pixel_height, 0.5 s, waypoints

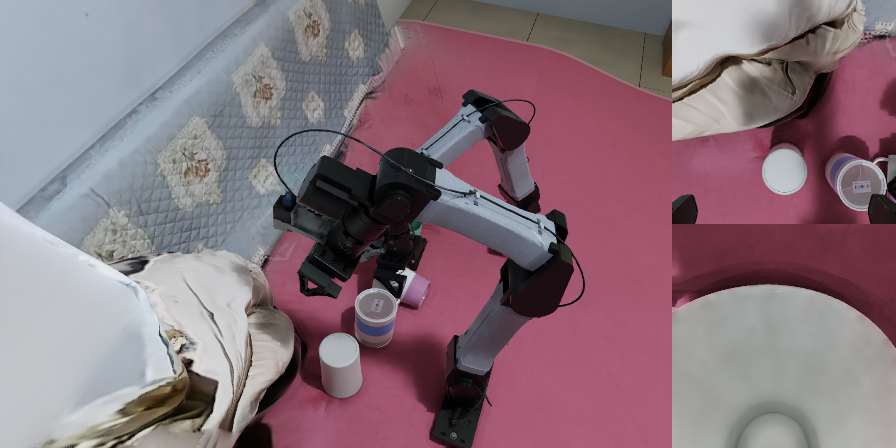R 155 975 755, 21 96 -19, 47 8 88, 91. L -24 690 556, -43 89 17, 38 0 93, 92. Camera 1047, 0 73 69, 100 0 0

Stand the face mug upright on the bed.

R404282066499503498501 L319268357500500500501
